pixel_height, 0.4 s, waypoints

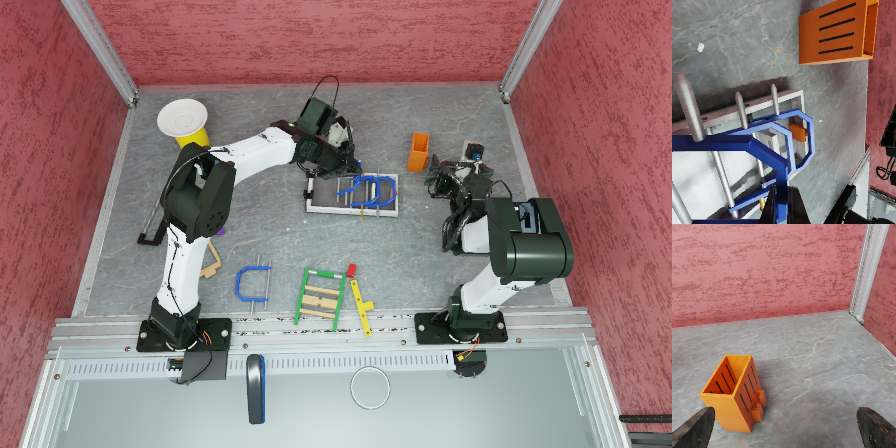R 292 791 581, 5 17 98, 100 7 -6, 99. L 56 822 568, 71 70 8, 70 -69 -16, 6. Camera 917, 0 89 46, 100 0 0

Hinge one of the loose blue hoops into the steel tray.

L357177084498501502494
